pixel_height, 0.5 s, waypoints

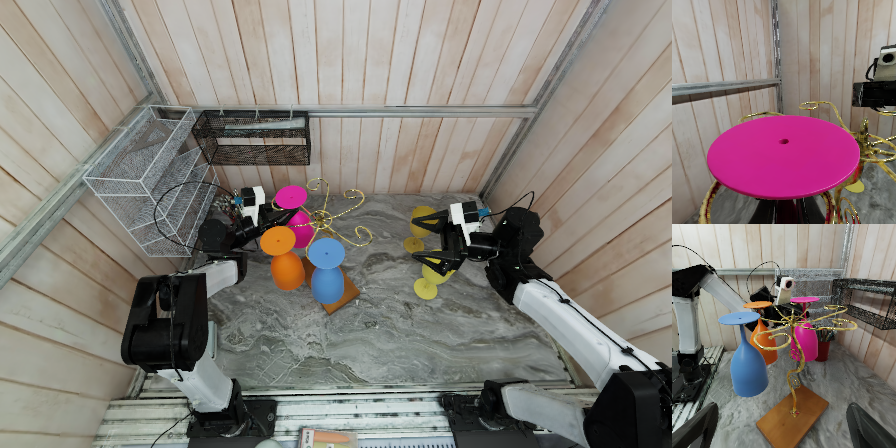R 181 474 349, -98 0 17, 17 2 98, 93. L -108 491 453, 90 -20 40, 41 4 -91, 14. Camera 801, 0 77 63, 100 0 0

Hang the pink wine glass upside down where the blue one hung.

R418238328500500500501 L283207310495496501494
